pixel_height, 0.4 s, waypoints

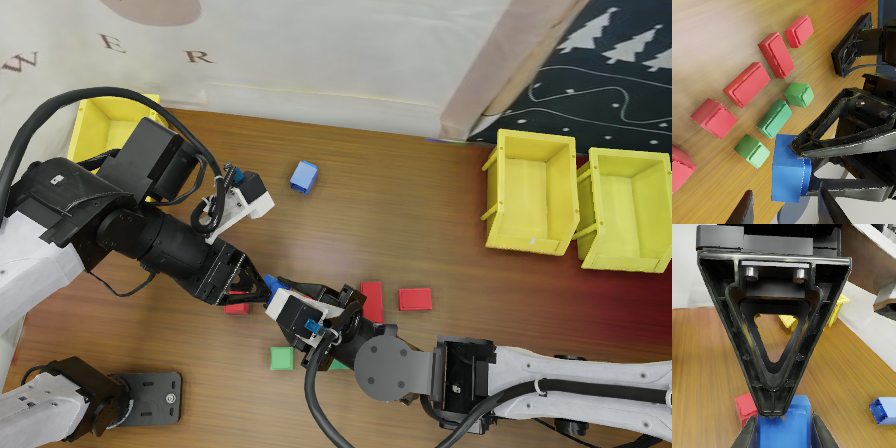R -61 577 72, -82 28 50, 48 -14 86, 31. L -94 568 80, 65 71 -28, 59 -70 -39, 37. Camera 728, 1 96 27, 100 -1 0

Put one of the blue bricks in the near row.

R321328111496496488469 L247237175513498508502
